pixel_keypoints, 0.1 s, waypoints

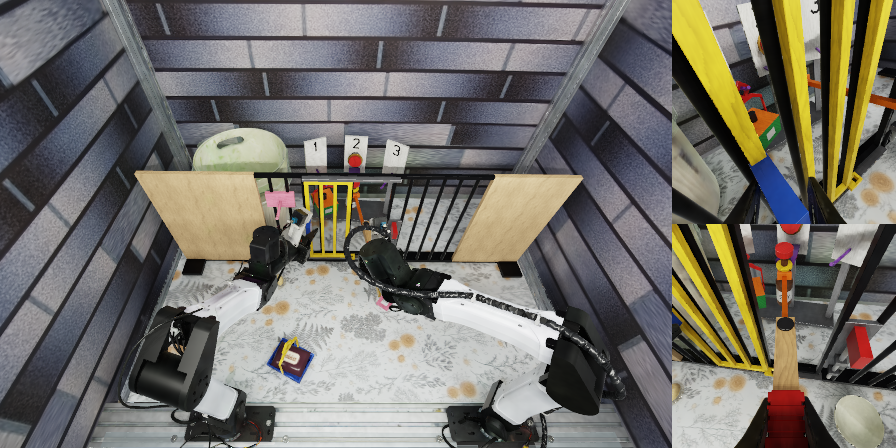R 91 61 815, -14 -37 92, 99 -9 12, 23. L -72 12 877, 51 -51 70, 82 54 -20, 34. Camera 886, 1 -64 -77

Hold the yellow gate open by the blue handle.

R555583495539547499546545495 L442547494475514499462501494
